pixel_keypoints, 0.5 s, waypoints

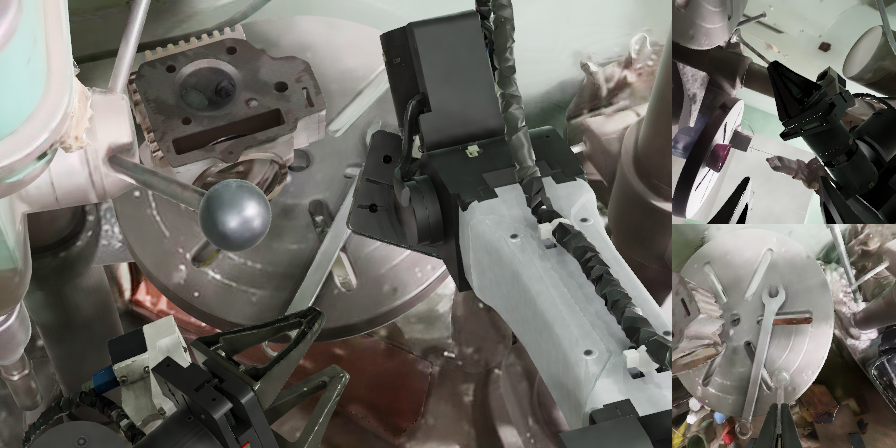R 53 -13 961, -12 1 99, 95 28 11, 4. L -11 79 865, 72 -58 38, -26 -73 -63, 49. Camera 1386, -1 -52 -86

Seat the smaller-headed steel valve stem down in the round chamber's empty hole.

R631599454551475443574498449 L362829504453538503498648510
